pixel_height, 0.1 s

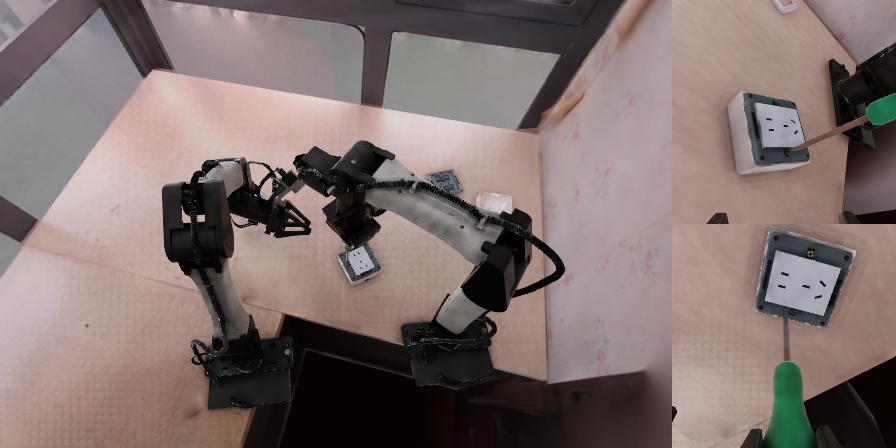R 11 664 330, -4 100 3, 64 5 -77, 25. L -90 738 398, 91 36 -19, 11 -66 -74, 50. Camera 865, -2 88 48, 100 2 0

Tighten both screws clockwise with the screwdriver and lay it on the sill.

R349237207503457500475 L306226127500500500499
